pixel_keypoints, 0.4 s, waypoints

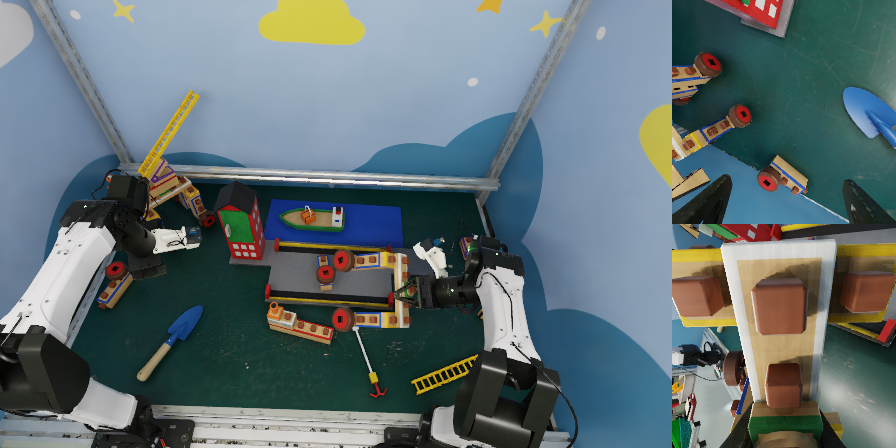R 148 157 791, -78 21 60, 63 20 75, 31. L -399 73 826, -3 35 94, 26 91 -33, 80. Camera 901, 3 -62 -78

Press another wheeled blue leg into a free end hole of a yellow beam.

R608605491552617497557615470 L292508561303577527304517546
